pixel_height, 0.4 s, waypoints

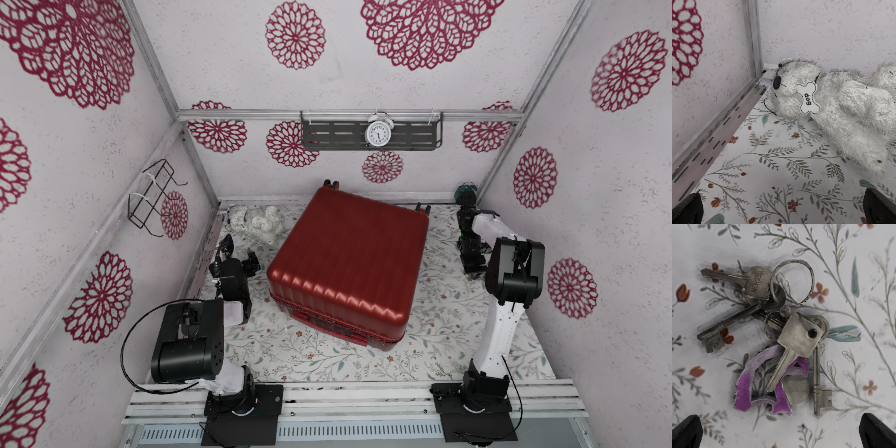R 486 844 529, 33 94 -9, -6 -7 -100, 92. L -322 760 511, -35 27 90, 93 0 36, 92. Camera 891, 1 76 65, 100 -1 0

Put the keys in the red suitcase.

R470270025501499500500
